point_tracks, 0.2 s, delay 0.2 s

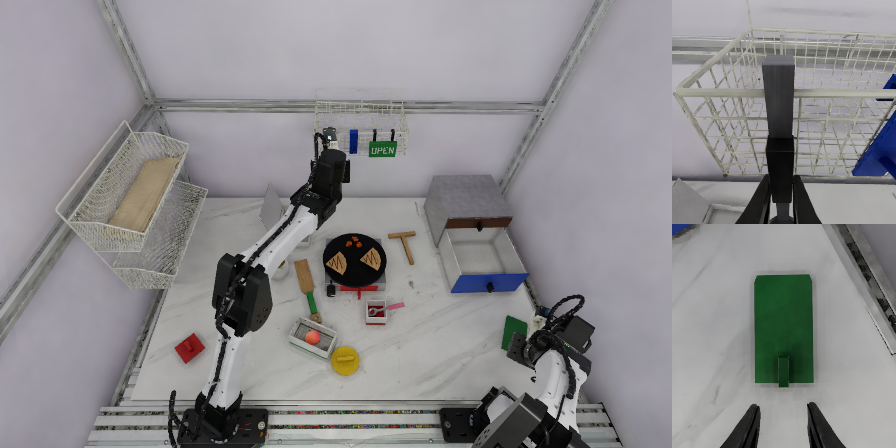R 478 328 830, 18 28 94, 90 35 -27, 35. L -14 -188 891, 0 -64 77, 100 -1 -1, 14. Camera 890, 1 -65 -76
0: (539.9, 355.7, 0.717)
1: (509.2, 345.7, 0.838)
2: (531.5, 355.5, 0.823)
10: (330.3, 179.5, 0.799)
11: (337.1, 156.3, 0.890)
12: (325.0, 156.5, 0.891)

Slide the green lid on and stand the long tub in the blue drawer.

0: (535.2, 354.3, 0.743)
1: (506.5, 344.2, 0.864)
2: (528.4, 353.8, 0.849)
10: (330.7, 182.6, 0.806)
11: (334.8, 159.2, 0.898)
12: (327.6, 159.3, 0.898)
